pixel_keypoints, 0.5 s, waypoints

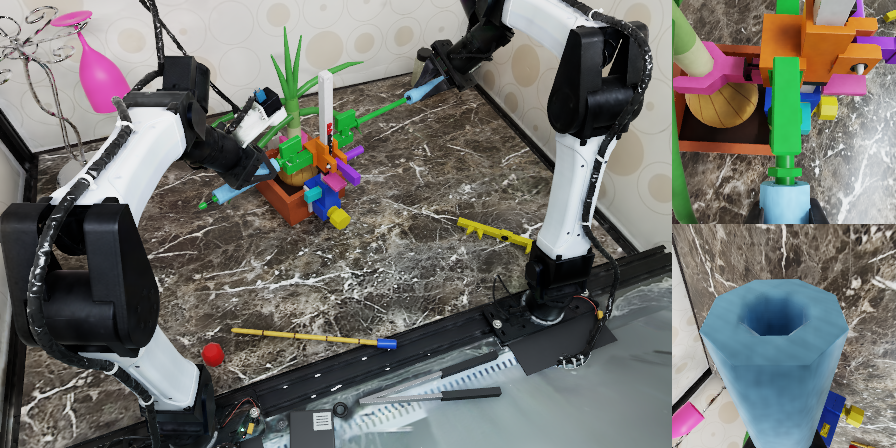R 174 -267 906, -60 41 69, 52 85 -5, 23. L -119 -91 752, 51 15 84, 64 58 -50, 23. Camera 730, 0 -62 -78

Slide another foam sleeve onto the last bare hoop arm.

R632242482581296485587308486 L376387500432423508426413492
